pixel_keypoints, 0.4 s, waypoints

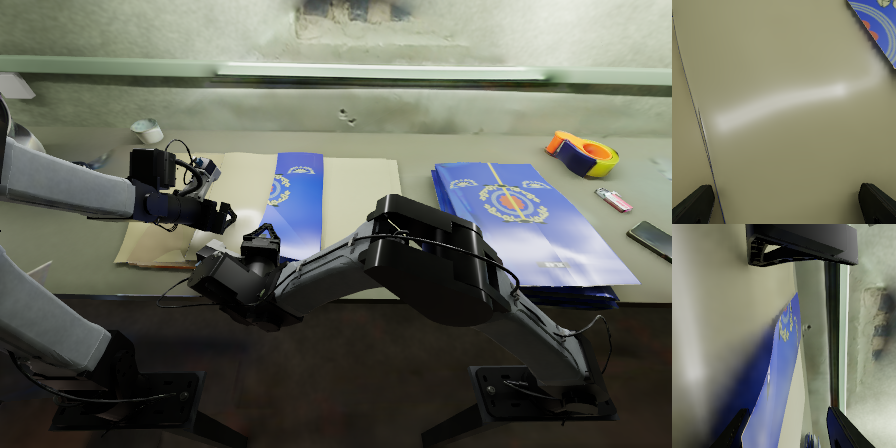R -145 28 613, -3 -60 80, 15 -79 -59, 51. L -284 -26 692, 24 2 97, 94 25 -23, 92. Camera 536, 1 -66 -75

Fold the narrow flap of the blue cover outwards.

R421583500430537498431502505 L345483509403501505363480509
